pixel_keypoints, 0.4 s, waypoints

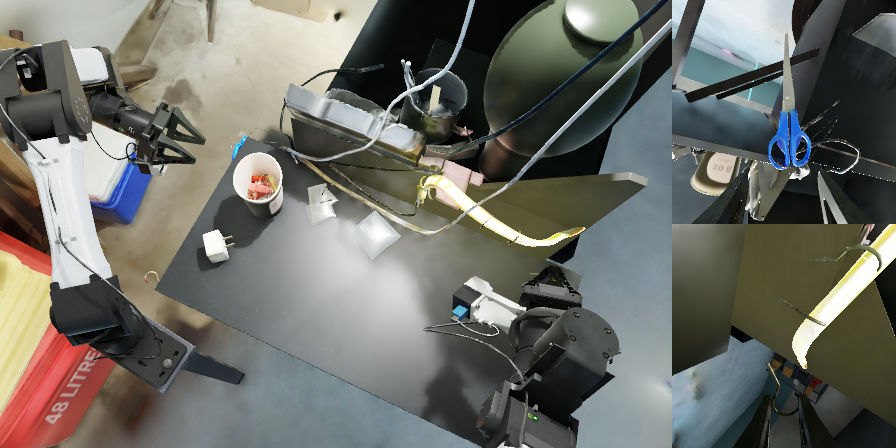R 288 75 664, 39 -58 72, -11 -80 -58, 23. L -269 -143 946, 89 38 26, 13 -75 65, 55. Camera 807, 0 -35 -93

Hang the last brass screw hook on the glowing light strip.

R708667509717583503721551505 L297347500366369502352410498
